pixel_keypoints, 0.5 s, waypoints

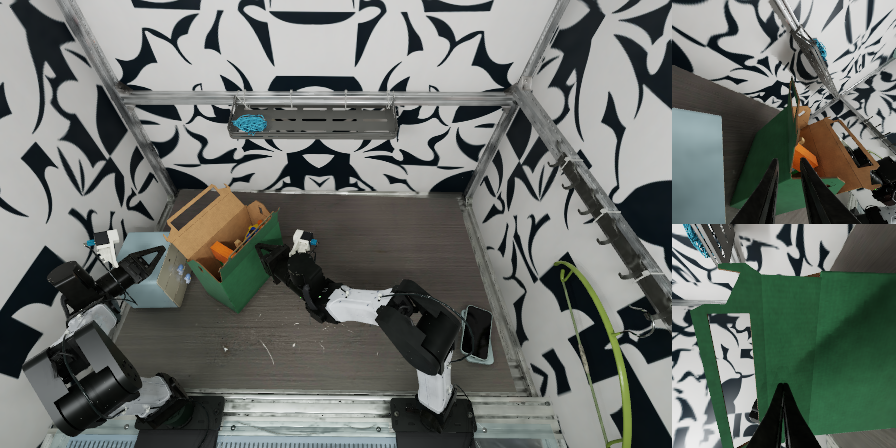R -196 61 817, -74 -49 46, 5 65 76, 0. L -449 69 806, 58 -59 57, 61 -16 -78, 26. Camera 914, 1 -62 -78

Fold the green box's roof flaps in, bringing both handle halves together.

R454574500422532500424539500 L283586504330537499326539507
